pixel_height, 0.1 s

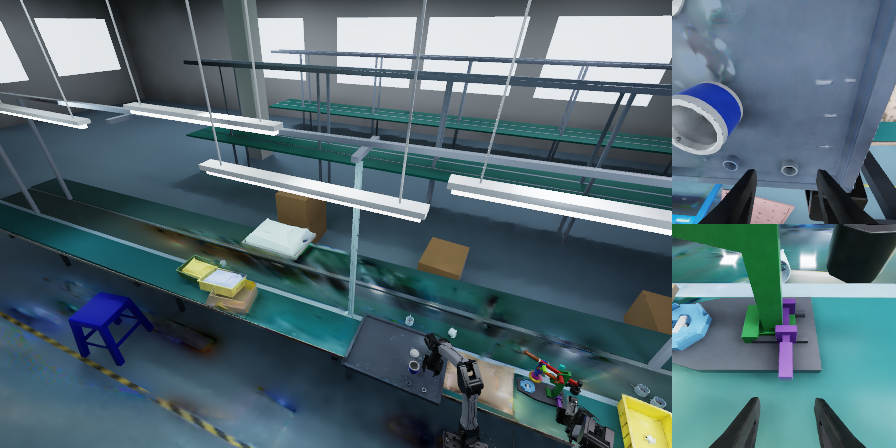R 1181 1703 850, 31 56 77, 93 1 -38, 45. L 526 1664 1042, -10 99 -1, 89 8 -45, 49. Camera 1754, 0 54 84, 100 0 0

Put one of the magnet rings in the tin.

R563411051500500500501 L428378087483502502499
